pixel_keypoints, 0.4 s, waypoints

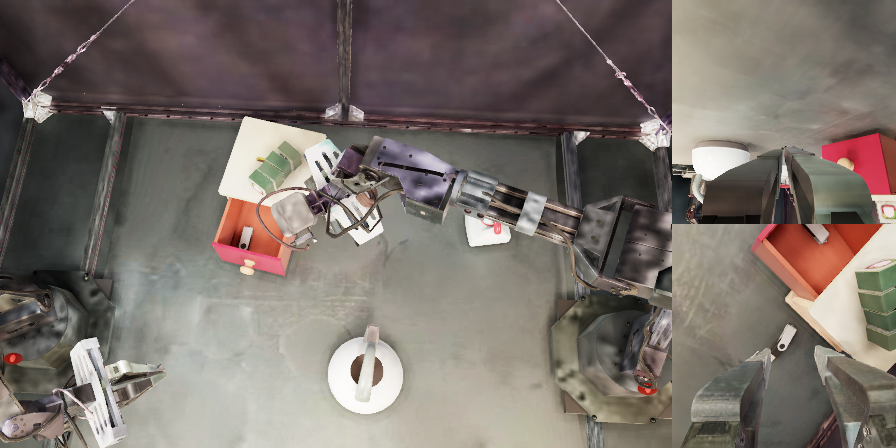R -16 -21 926, -30 26 92, -51 -86 7, 35. L -274 232 936, 64 -5 77, -45 -84 31, 0. Camera 1037, 0 -34 -94

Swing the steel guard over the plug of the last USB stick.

R548452590522510574519458585 L249755500
